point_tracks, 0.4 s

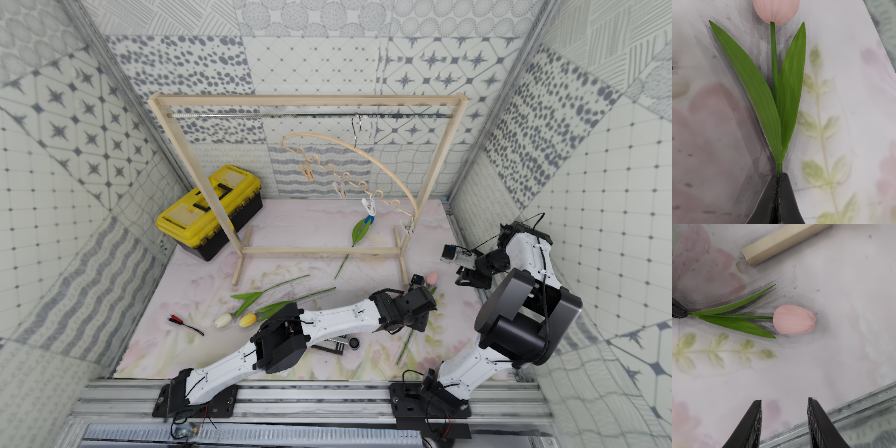R 383 165 749, -28 49 83, 43 -70 56, 34. L 257 285 762, 58 30 76, 76 14 -63, 3. Camera 794, 0 -63 -78
0: (491.7, 263.9, 0.650)
1: (459.0, 285.0, 0.734)
2: (461.5, 270.5, 0.764)
10: (404.1, 314.1, 0.671)
11: (421.6, 316.1, 0.755)
12: (414.4, 313.3, 0.769)

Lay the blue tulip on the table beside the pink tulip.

0: (491.7, 263.9, 0.650)
1: (458.9, 285.1, 0.734)
2: (461.4, 270.5, 0.764)
10: (404.0, 313.7, 0.672)
11: (425.0, 316.6, 0.749)
12: (410.7, 311.2, 0.778)
